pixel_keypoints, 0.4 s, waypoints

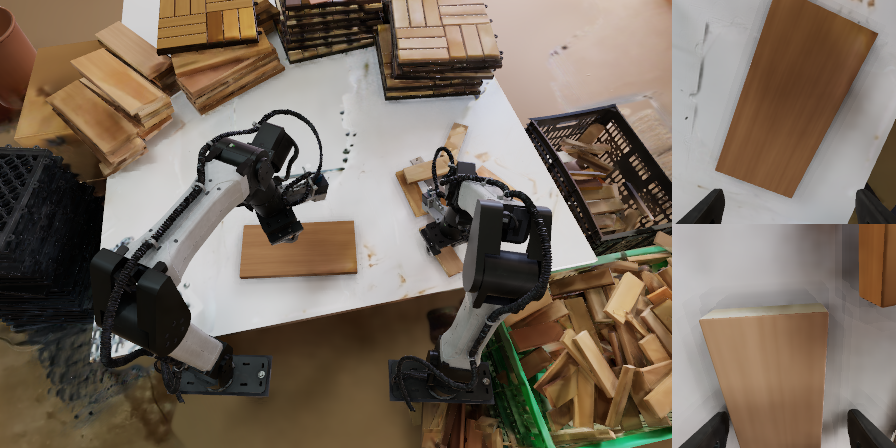R 263 54 938, 2 48 88, 92 -34 17, 72. L -107 -4 797, 18 38 91, 42 80 -42, 81. Camera 871, -2 -47 -88

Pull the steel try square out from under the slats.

R634474448597516461640510448 L431460503459528501446473500
